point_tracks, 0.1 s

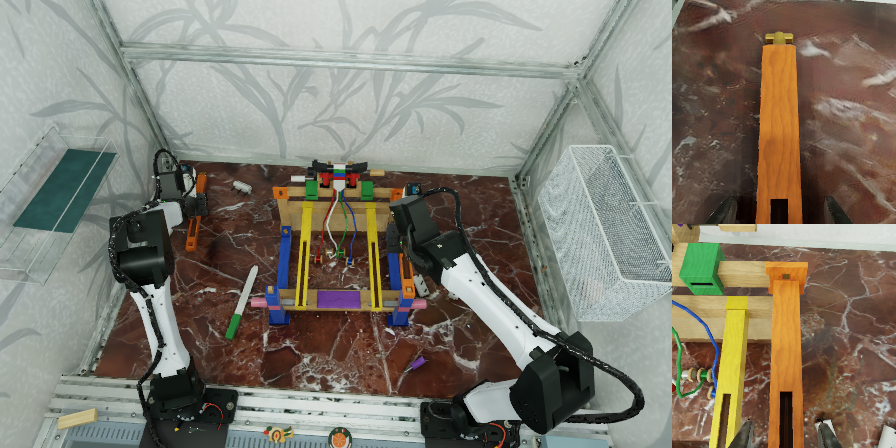R 158 14 900, 0 -19 98, 100 2 0, 35. L -423 -68 1201, -5 -17 98, 100 -5 4, 48. Camera 967, 0 -57 -82
0: (415.1, 242.5, 0.782)
1: (393.0, 229.8, 0.900)
2: (417.0, 230.2, 0.900)
10: (184.3, 206.9, 1.083)
11: (208.6, 201.2, 1.202)
12: (186.0, 202.2, 1.200)

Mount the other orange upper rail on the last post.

0: (415.1, 242.4, 0.782)
1: (392.9, 229.8, 0.900)
2: (417.1, 230.2, 0.900)
10: (184.8, 206.9, 1.089)
11: (209.0, 201.0, 1.208)
12: (186.5, 202.2, 1.205)
